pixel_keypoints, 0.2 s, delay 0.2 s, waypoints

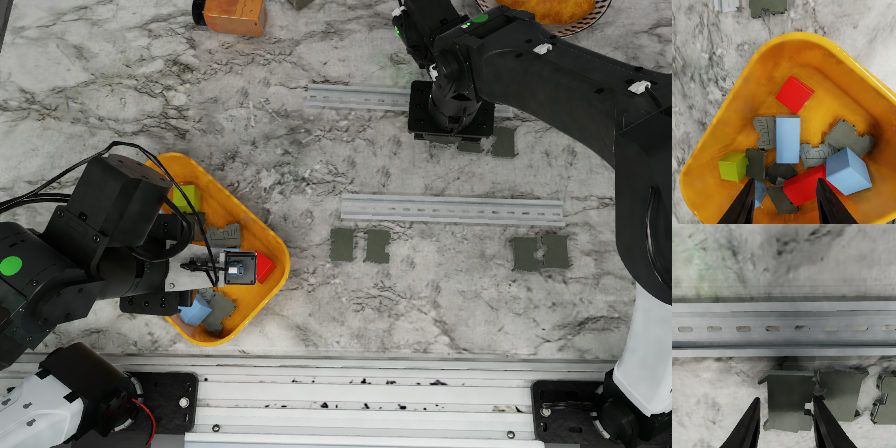R 147 -129 757, 8 13 99, 99 8 -9, 36. L -164 42 641, 29 2 96, -3 100 -1, 43. Camera 712, -5 -30 -95

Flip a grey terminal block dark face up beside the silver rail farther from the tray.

R619315498591357497622360500 L292566501357601501358514502
